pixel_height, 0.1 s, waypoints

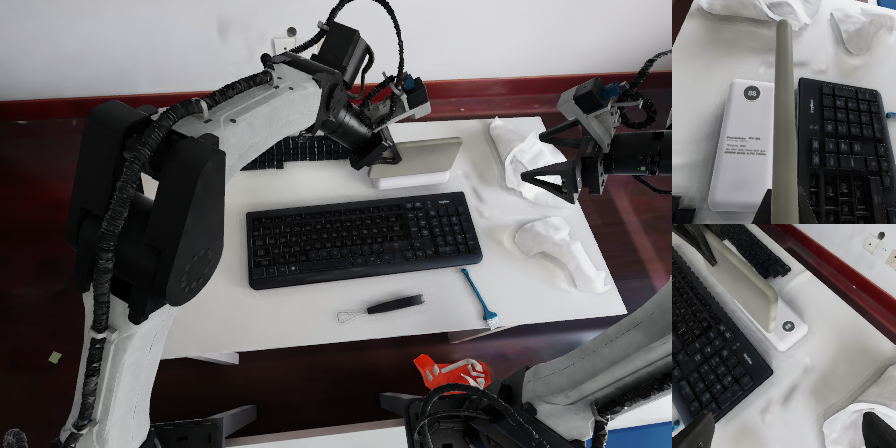R 340 438 326, -65 64 41, 54 1 84, 89. L 119 484 353, 74 67 2, 18 -17 -97, 11. Camera 599, 4 91 42, 100 -4 0

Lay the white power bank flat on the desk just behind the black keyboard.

R539157160499499500501 L399158113501504496489
